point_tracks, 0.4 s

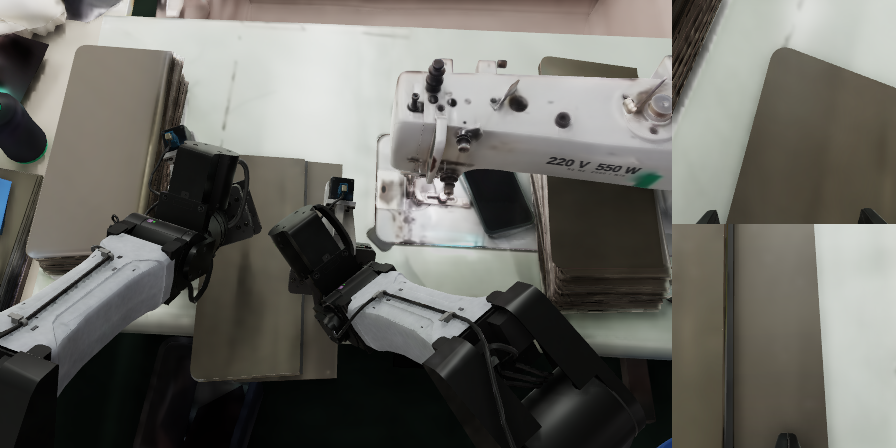R -13 39 871, -9 -21 97, 99 11 12, 0. L -155 -19 837, -1 -20 98, 96 -28 -4, 68. Camera 822, 0 -42 -91
0: (334.9, 279.2, 0.754)
1: (319.5, 252.1, 0.870)
2: (334.0, 253.6, 0.872)
10: (200.2, 228.4, 0.720)
11: (249.8, 199.8, 0.835)
12: (186.1, 218.9, 0.839)

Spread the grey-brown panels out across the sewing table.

0: (339.2, 281.8, 0.753)
1: (322.3, 258.4, 0.870)
2: (336.8, 259.6, 0.872)
10: (201.8, 240.9, 0.749)
11: (249.5, 212.1, 0.864)
12: (188.1, 230.4, 0.868)
